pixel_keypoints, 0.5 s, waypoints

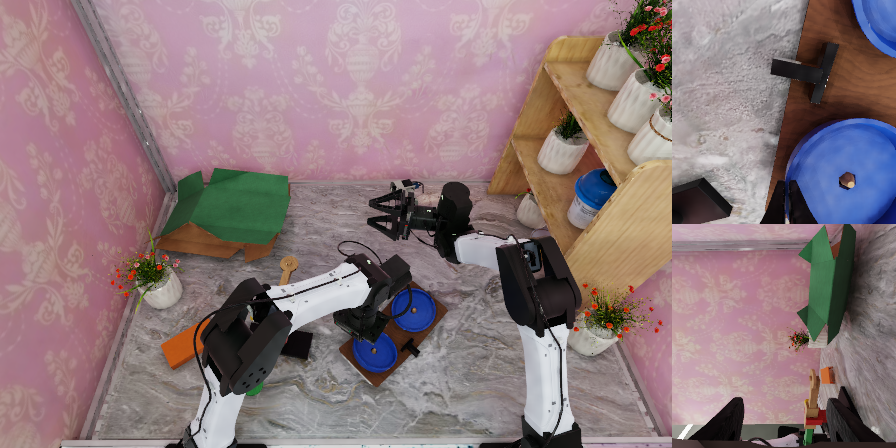R 86 -26 926, -99 -11 10, 1 64 77, 61. L 49 243 881, -3 60 80, 83 47 -32, 4. Camera 891, 0 -62 -78

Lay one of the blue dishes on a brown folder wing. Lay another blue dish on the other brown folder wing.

R588492500538464497536501503 L506643489504683488499676487
